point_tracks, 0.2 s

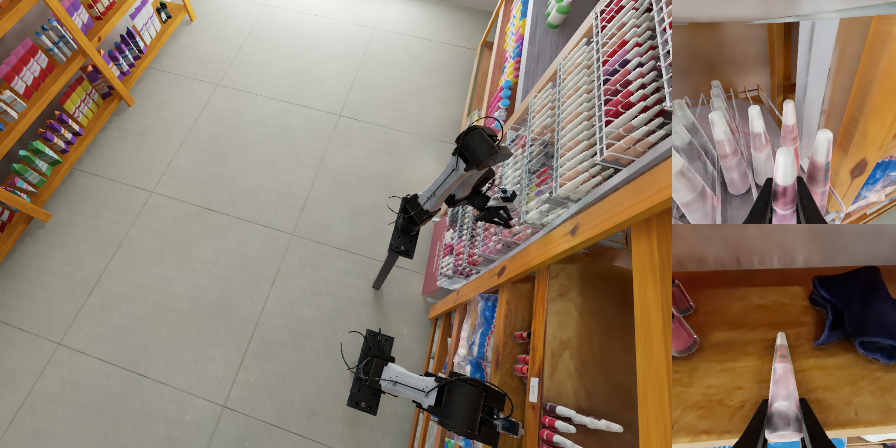R 431 526 857, 86 45 25, -35 86 -37, 22. L 546 -2 1024, 77 63 -9, -62 72 -31, 17. Camera 1019, 0 -39 -92
0: (465.1, 409.5, 0.827)
1: (501.0, 415.0, 0.864)
2: (498.4, 432.5, 0.849)
10: (478.3, 199.8, 1.035)
11: (506.4, 227.8, 1.019)
12: (511.9, 219.3, 1.030)

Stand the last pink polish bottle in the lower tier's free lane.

0: (465.1, 409.8, 0.827)
1: (500.5, 420.0, 0.859)
2: (499.3, 428.3, 0.852)
10: (478.3, 199.7, 1.035)
11: (507.7, 225.7, 1.022)
12: (510.7, 221.2, 1.028)
